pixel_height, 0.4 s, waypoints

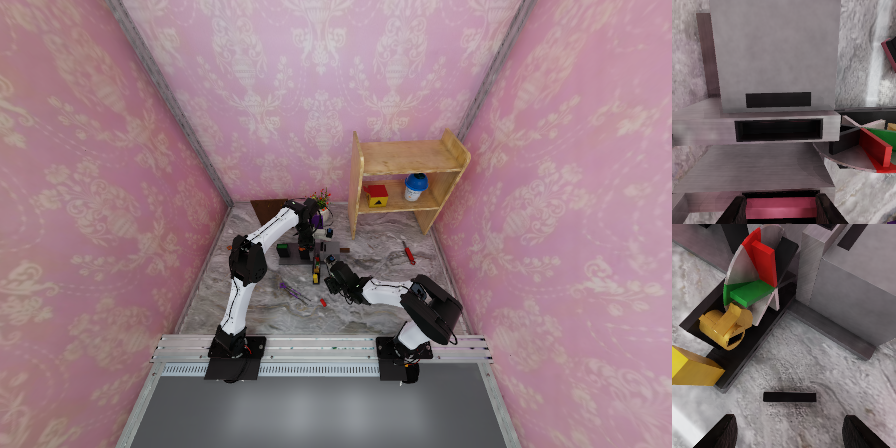R -9 842 374, -40 72 56, 82 1 58, 65. L -109 798 508, 17 99 -1, 1 -1 -100, 43. Camera 898, 0 79 62, 100 0 0

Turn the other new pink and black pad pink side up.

R333276028501503502495 L312245096501500499495
